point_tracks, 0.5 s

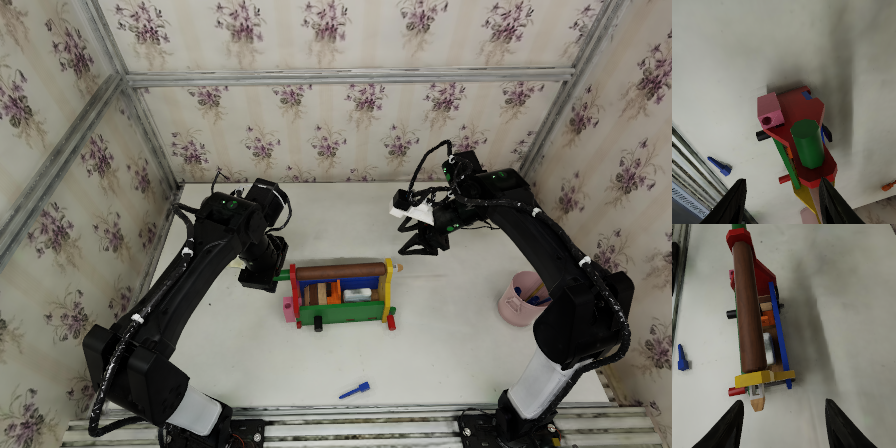R 149 34 801, -69 42 59, 10 -76 65, 58. L -129 110 764, 12 51 85, 19 -85 49, 53. Camera 875, 0 -64 -77
0: (452.5, 215.8, 0.730)
1: (404.7, 253.9, 0.776)
2: (404.0, 225.7, 0.827)
10: (256.1, 250.7, 0.663)
11: (278.6, 260.9, 0.782)
12: (269.0, 293.2, 0.747)

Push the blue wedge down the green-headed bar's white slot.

0: (474.5, 229.5, 0.775)
1: (426.3, 262.4, 0.822)
2: (425.9, 235.1, 0.873)
10: (261.4, 261.1, 0.646)
11: (290.6, 269.2, 0.762)
12: (273.8, 300.0, 0.736)
